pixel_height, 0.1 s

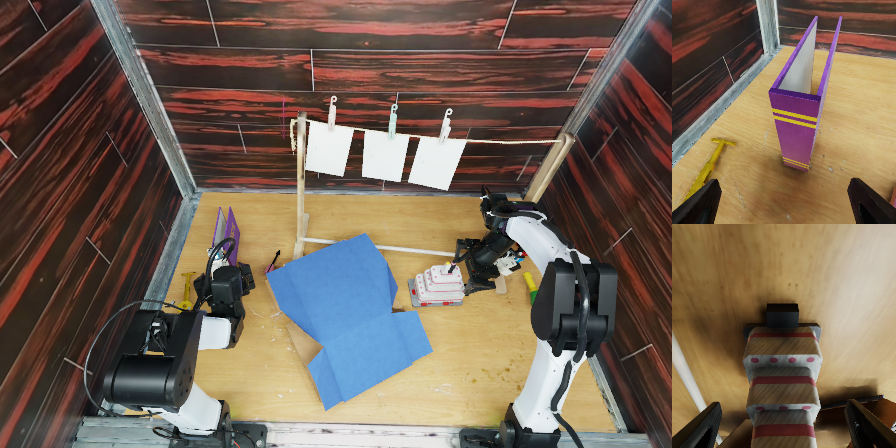R 331 801 472, -26 97 -2, 3 -1 -100, 91. L -301 806 485, -39 41 83, 92 7 39, 91. Camera 893, 0 78 63, 100 0 0

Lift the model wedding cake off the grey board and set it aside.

R457283063497498501500
